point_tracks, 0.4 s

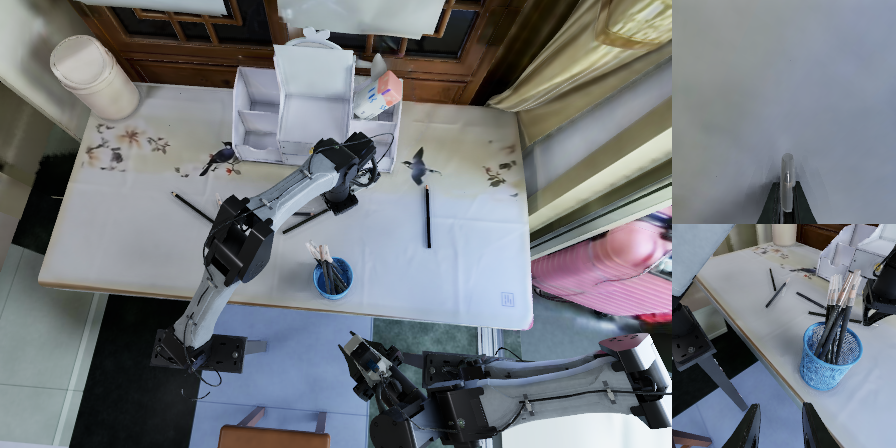R 25 223 683, -64 -49 59, 71 -68 21, 30. L 1 -51 930, 0 30 95, 49 83 -26, 9. Camera 885, 0 -30 -95
0: (396.5, 391.2, 0.612)
1: (339.9, 352.6, 0.678)
2: (358.4, 332.8, 0.688)
10: (336.5, 185.3, 0.816)
11: (339.3, 208.7, 0.926)
12: (333.7, 199.3, 0.934)

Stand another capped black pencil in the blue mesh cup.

0: (396.5, 391.2, 0.613)
1: (339.9, 352.5, 0.678)
2: (358.4, 332.8, 0.688)
10: (336.5, 183.1, 0.804)
11: (338.4, 206.5, 0.915)
12: (333.9, 199.0, 0.921)
